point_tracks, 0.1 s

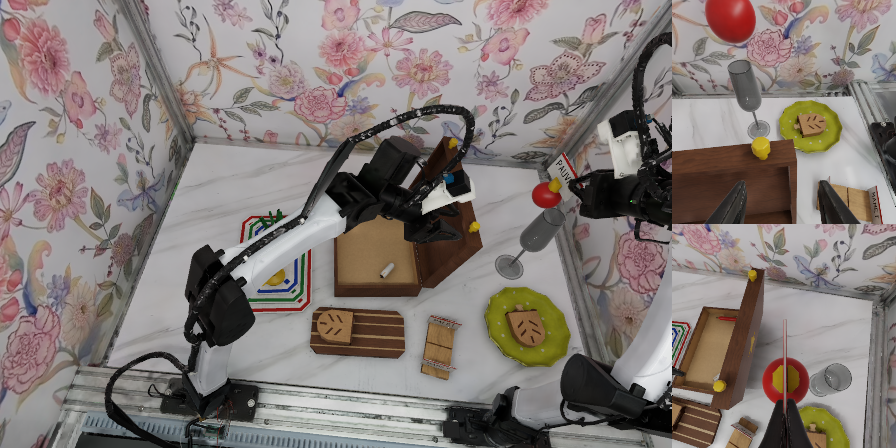R 397 -63 622, -19 -24 95, 98 -9 17, 1. L 218 0 703, 89 30 33, -9 84 -53, 48. Camera 899, 2 -54 -84
0: (648.5, 198.6, 0.508)
1: (571.8, 186.0, 0.620)
2: (583.1, 185.1, 0.624)
10: (399.0, 203.3, 0.663)
11: (454.6, 239.6, 0.685)
12: (451.7, 208.8, 0.721)

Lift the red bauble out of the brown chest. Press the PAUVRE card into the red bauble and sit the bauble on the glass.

0: (653.1, 192.1, 0.523)
1: (585.5, 182.8, 0.640)
2: (596.8, 183.1, 0.641)
10: (406.9, 205.1, 0.683)
11: (462.0, 235.8, 0.708)
12: (455.7, 206.7, 0.745)
